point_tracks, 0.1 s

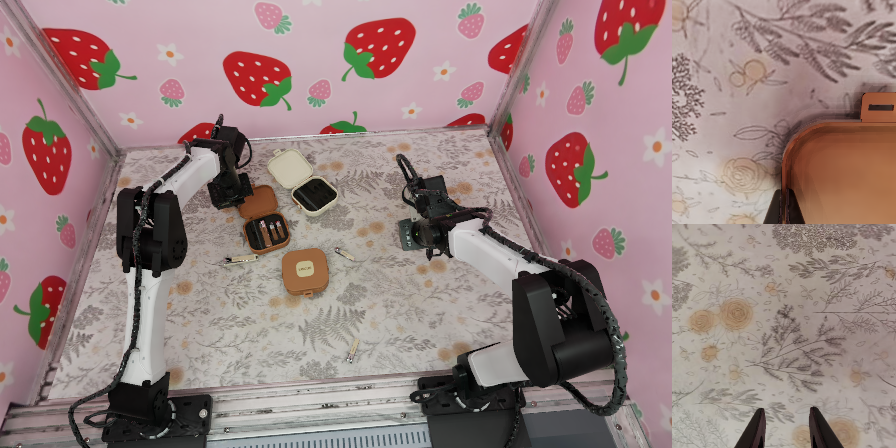R 179 21 894, -7 5 100, 99 -15 7, 30. L -265 -54 1040, -4 39 92, 94 -31 18, 4. Camera 849, -2 -56 -83
0: (430.1, 231.9, 0.774)
1: (403.4, 234.8, 0.892)
2: (424.4, 231.6, 0.896)
10: (227.2, 181.7, 0.929)
11: (241.0, 202.5, 1.042)
12: (232.4, 205.1, 1.038)

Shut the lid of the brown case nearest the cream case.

0: (430.2, 232.0, 0.774)
1: (403.4, 235.0, 0.892)
2: (424.5, 231.7, 0.896)
10: (227.1, 177.9, 0.915)
11: (238.8, 191.3, 1.033)
12: (231.4, 193.7, 1.030)
